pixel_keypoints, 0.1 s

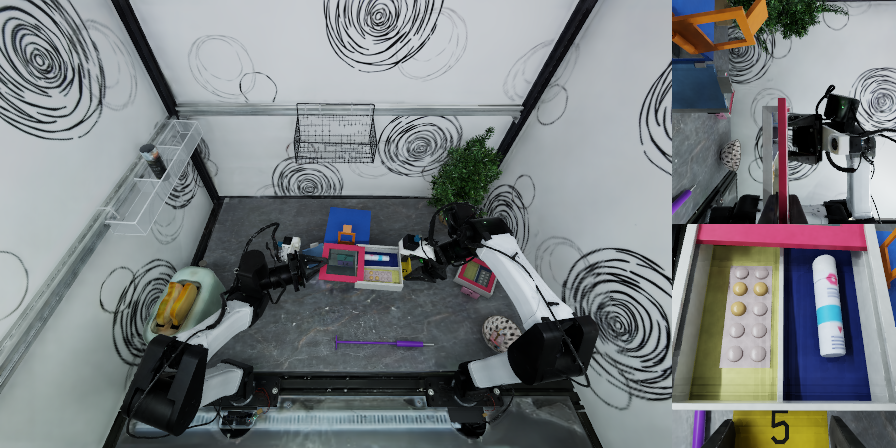R 197 123 756, -69 42 59, 7 -77 64, 56. L -35 105 757, 95 -22 23, 3 -65 -76, 5. Camera 888, 1 -64 -77

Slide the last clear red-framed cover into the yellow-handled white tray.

R611543500572582507571553495 L451575498493553503493558495
